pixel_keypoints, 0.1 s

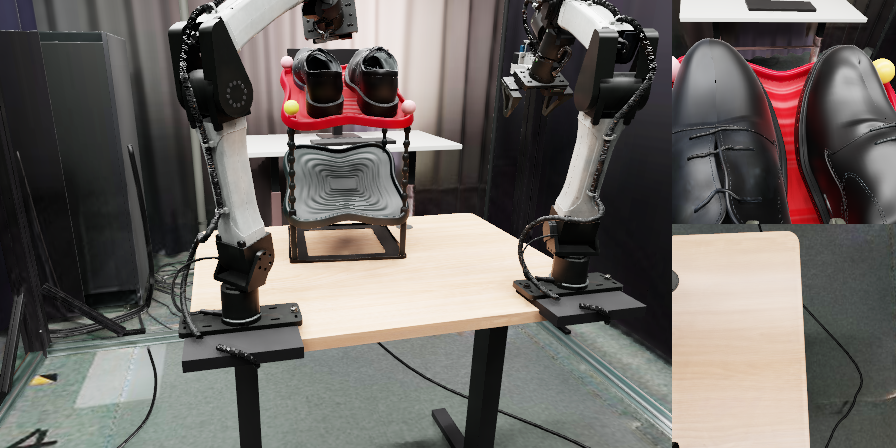R 436 -259 1129, -8 66 74, 98 -7 17, 94. L -5 -387 1013, 9 0 100, 99 -12 -9, 30. Camera 424, 0 -95 -31

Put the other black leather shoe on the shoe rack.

R710261500 L491176493509209493485215494
